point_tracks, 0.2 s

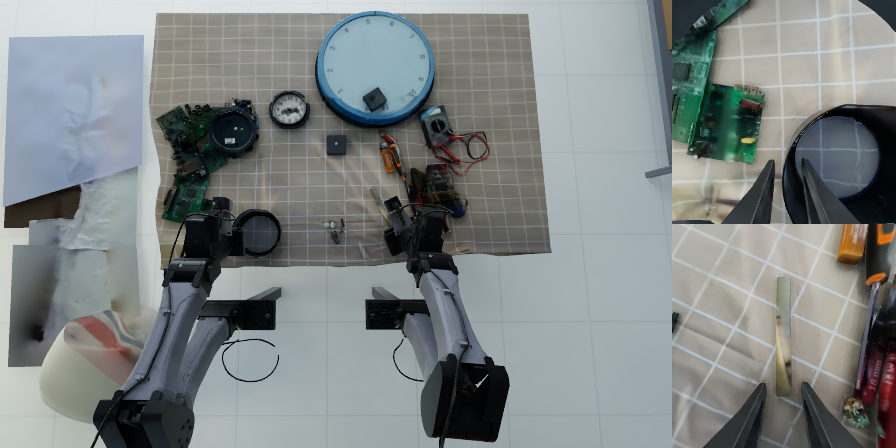R 160 6 814, -22 -33 92, 89 -45 5, 39. L -278 23 786, -1 -29 96, 100 2 2, 30. Camera 823, 0 -11 -99
0: (412.5, 243.0, 0.704)
1: (383.7, 230.9, 0.813)
2: (402.1, 221.6, 0.816)
10: (217.2, 248.9, 0.672)
11: (243.3, 232.5, 0.787)
12: (224.7, 232.1, 0.786)

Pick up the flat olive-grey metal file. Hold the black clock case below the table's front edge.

0: (412.3, 244.5, 0.709)
1: (383.6, 232.4, 0.817)
2: (401.5, 223.2, 0.820)
10: (218.6, 248.5, 0.676)
11: (243.7, 231.5, 0.790)
12: (225.2, 231.3, 0.789)
